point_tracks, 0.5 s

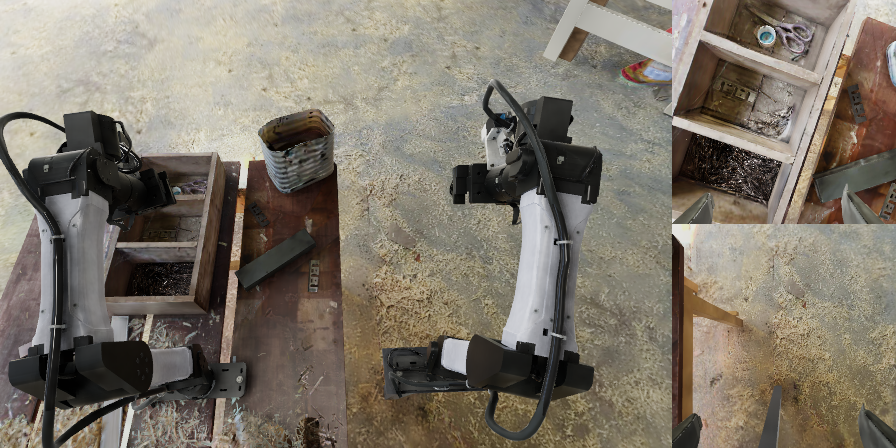R 263 -65 678, -2 -1 100, 100 -1 2, 92. L -354 -41 707, -8 8 99, 94 -34 10, 72. Camera 866, 0 -47 -88
0: (511.9, 181.7, 0.558)
1: (449.2, 189.1, 0.677)
2: (509.5, 188.6, 0.679)
10: (119.8, 192.3, 0.588)
11: (174.6, 194.5, 0.712)
12: (127.4, 210.4, 0.703)

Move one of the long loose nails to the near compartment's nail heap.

10: (135.6, 188.1, 0.641)
11: (171.4, 192.9, 0.766)
12: (141.5, 217.2, 0.747)
